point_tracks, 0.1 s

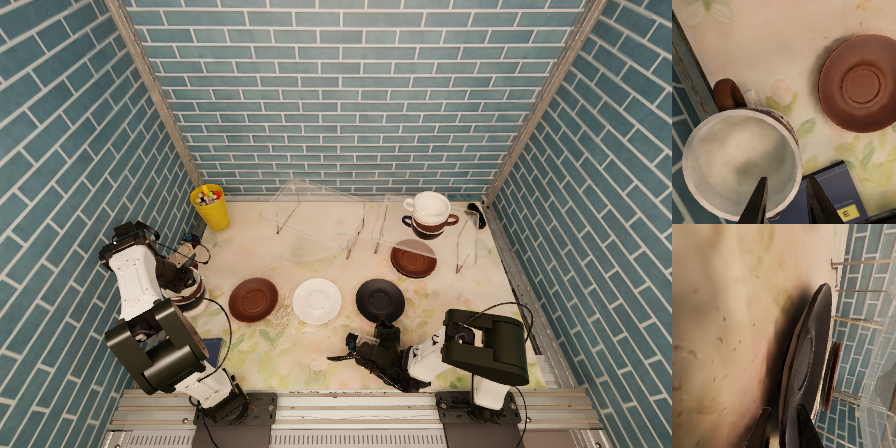R 140 293 898, -1 -43 91, 0 -91 -43, 22. L -405 156 815, 10 39 92, 91 33 -24, 27. Camera 892, 0 -65 -76
0: (389.3, 354.3, 0.789)
1: (382.1, 326.8, 0.906)
2: (383.0, 316.2, 0.889)
10: (159.3, 270.3, 0.705)
11: (194.5, 284.3, 0.809)
12: (180.8, 277.8, 0.821)

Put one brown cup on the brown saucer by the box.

0: (390.5, 356.9, 0.783)
1: (384.0, 328.8, 0.900)
2: (385.0, 318.0, 0.882)
10: (161.4, 271.1, 0.711)
11: (196.9, 285.0, 0.815)
12: (183.2, 278.5, 0.827)
